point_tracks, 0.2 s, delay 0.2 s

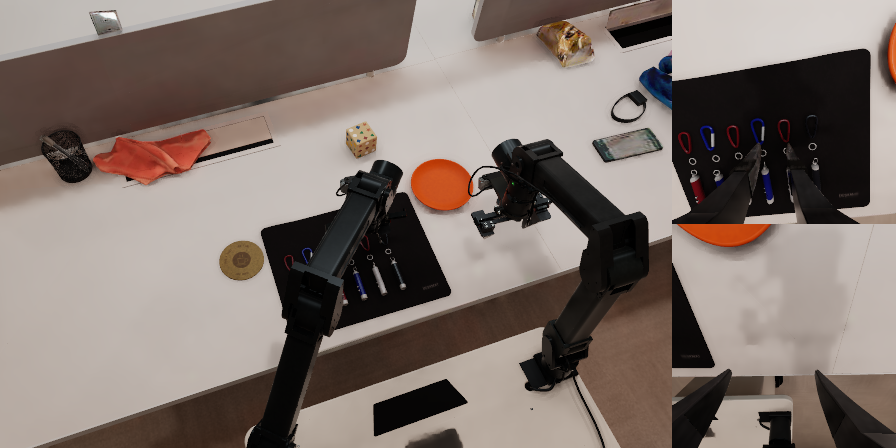R 365 13 1342, 0 53 85, 96 -25 16, 87. L 57 14 1363, -8 26 96, 98 -16 12, 29. Camera 1246, 0 -52 -86
0: (518.8, 198.9, 1.240)
1: (482.3, 236.4, 1.334)
2: (527.3, 224.0, 1.350)
10: (369.1, 215.3, 1.248)
11: (372.9, 228.5, 1.366)
12: (351.0, 232.1, 1.360)

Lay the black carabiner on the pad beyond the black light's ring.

0: (518.8, 199.0, 1.240)
1: (482.1, 236.5, 1.334)
2: (527.3, 224.0, 1.350)
10: (312.1, 228.2, 1.208)
11: (327.5, 245.0, 1.324)
12: (295.3, 251.4, 1.316)
